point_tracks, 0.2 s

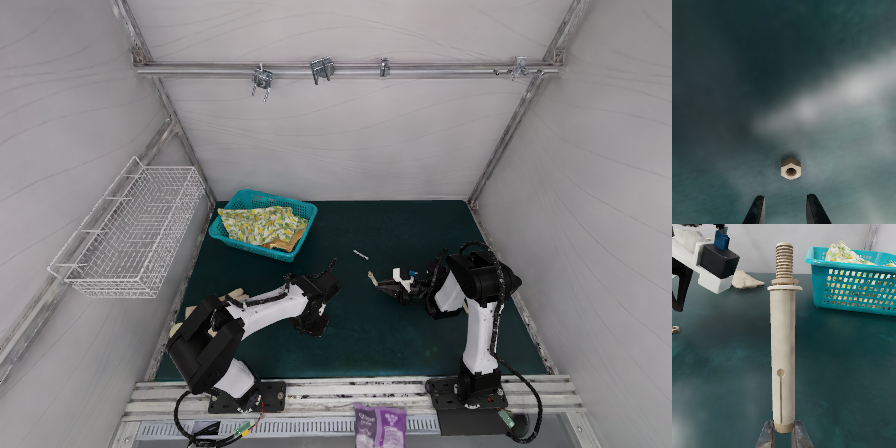R 145 205 909, -99 -5 16, 14 -79 60, 10. L -75 322 831, -1 65 76, 91 32 -26, 23. Camera 882, 1 -65 -76
0: (416.9, 288.8, 0.890)
1: (379.4, 289.9, 0.900)
2: (379.8, 281.5, 0.918)
10: (308.7, 314.3, 0.739)
11: (317.7, 332.9, 0.825)
12: (305.1, 327.0, 0.837)

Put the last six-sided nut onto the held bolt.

0: (416.9, 288.8, 0.890)
1: (379.5, 288.5, 0.903)
2: (379.7, 282.9, 0.915)
10: (309.3, 316.2, 0.746)
11: (318.2, 334.6, 0.832)
12: (305.5, 328.6, 0.843)
